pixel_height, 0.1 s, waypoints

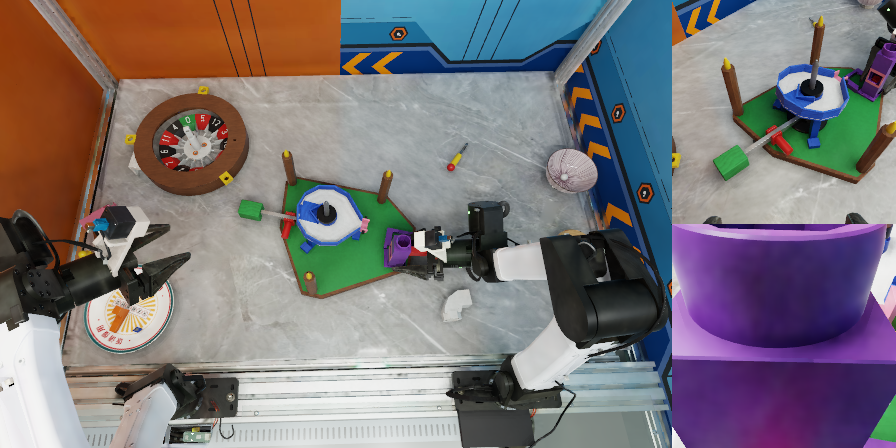R 132 791 234, -96 26 5, 4 -4 100, 50. L -243 566 185, 70 45 56, 63 -2 -77, 54. Camera 837, 0 93 36, 100 0 0

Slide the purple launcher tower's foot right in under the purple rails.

R399260047496498500501 L173244270501500500500
